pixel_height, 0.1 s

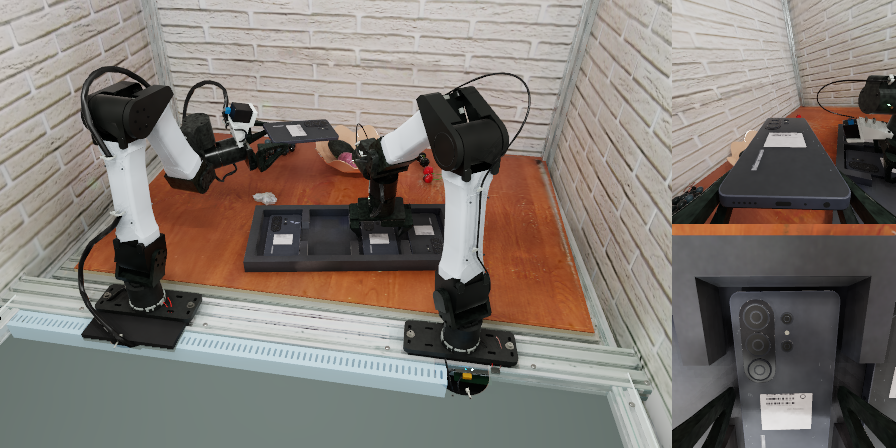R 100 677 890, 1 97 25, 100 -1 2, 91. L -138 492 1015, 90 -10 43, 44 21 -87, 78. Camera 701, 0 59 81, 100 0 0

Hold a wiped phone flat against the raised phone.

R379233024500500500496 L277137209500500500459
